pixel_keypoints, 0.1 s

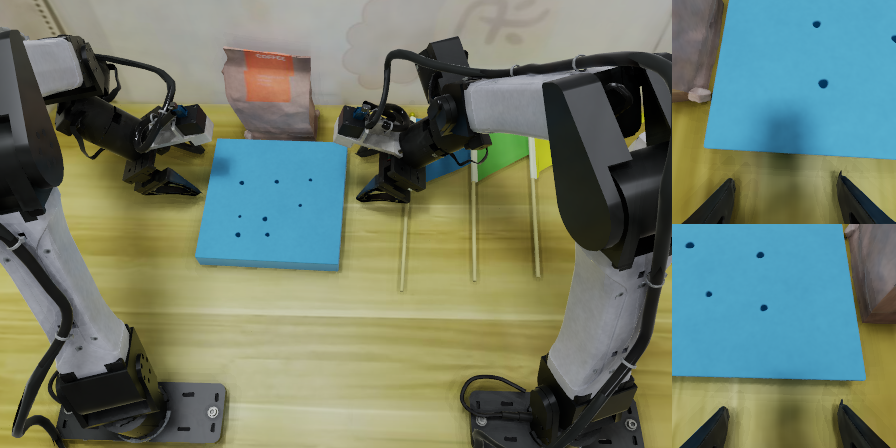R 43 -73 808, -67 30 69, 6 -90 44, 71. L -211 -81 818, 65 35 67, -1 89 -45, 68. Camera 720, -2 -44 -90

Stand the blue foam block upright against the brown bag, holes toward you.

R582377501519464503522388500 L294364501362461498371382500
